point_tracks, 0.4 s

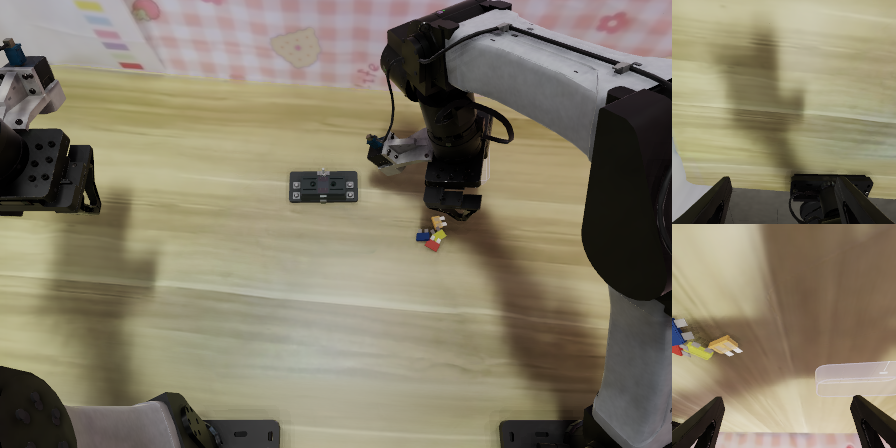R 177 -55 646, 34 46 82, 25 -89 39, 94. L -283 -19 474, 0 37 93, 100 0 0, 76. Camera 622, 0 -37 -93
0: (453.4, 129.2, 0.547)
1: (459.4, 220.8, 0.623)
2: (471.2, 149.5, 0.668)
10: (-32.8, 140.9, 0.363)
11: (101.2, 204.9, 0.475)
12: (5.7, 205.2, 0.474)

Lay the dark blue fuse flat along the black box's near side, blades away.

0: (441.7, 184.4, 0.514)
1: (403.3, 261.2, 0.607)
2: (443.7, 192.5, 0.643)
10: (-32.8, 141.2, 0.363)
11: (101.0, 205.2, 0.475)
12: (5.4, 205.4, 0.474)
